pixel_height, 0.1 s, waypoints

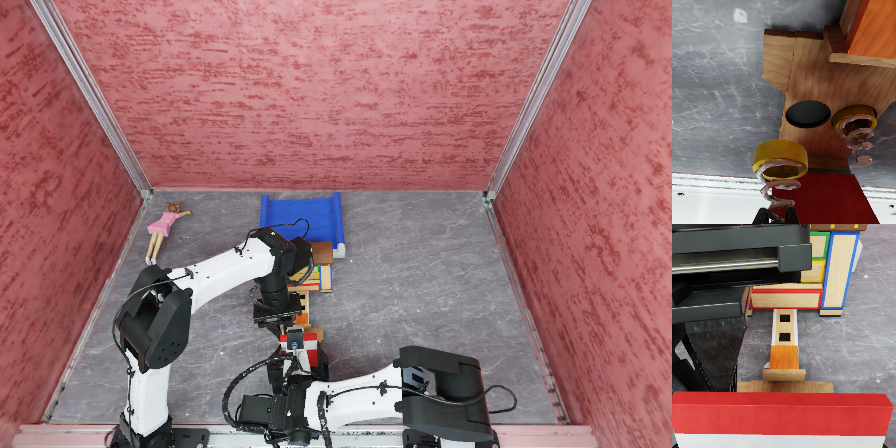R -77 789 298, -5 42 91, 100 0 5, 78. L -118 806 334, 8 91 -41, 98 0 19, 10. Camera 893, 0 77 64, 100 0 0

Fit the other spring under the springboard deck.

R299349103499500500497 L288338073498499499496
